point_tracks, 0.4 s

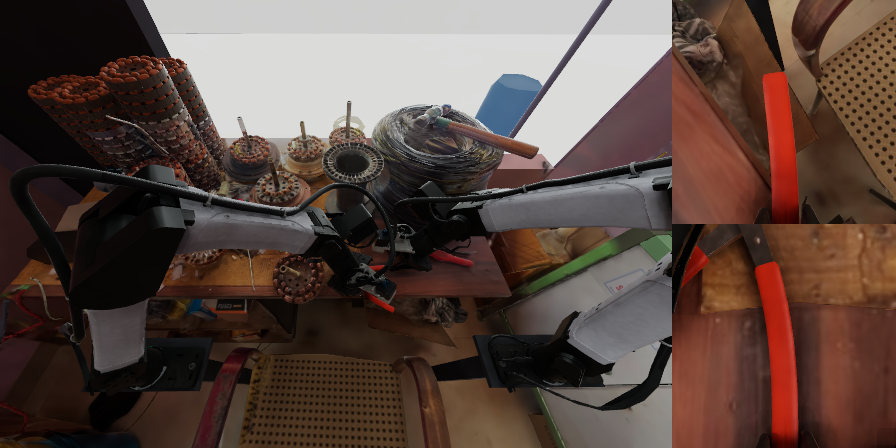R 146 107 589, -51 57 64, -2 -75 66, 13. L 72 165 547, 49 71 50, -60 69 -40, 13. Camera 554, 0 -59 -81
0: (428.4, 241.1, 0.512)
1: (393.6, 270.9, 0.578)
2: (391.4, 259.8, 0.600)
10: (342.1, 260.9, 0.487)
11: (362.0, 298.2, 0.541)
12: (369.6, 287.0, 0.554)

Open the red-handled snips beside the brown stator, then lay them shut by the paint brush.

0: (438.6, 245.6, 0.482)
1: (396.6, 268.4, 0.558)
2: (396.7, 261.4, 0.571)
10: (346.3, 248.9, 0.480)
11: (367.3, 285.8, 0.536)
12: (371.7, 279.0, 0.544)
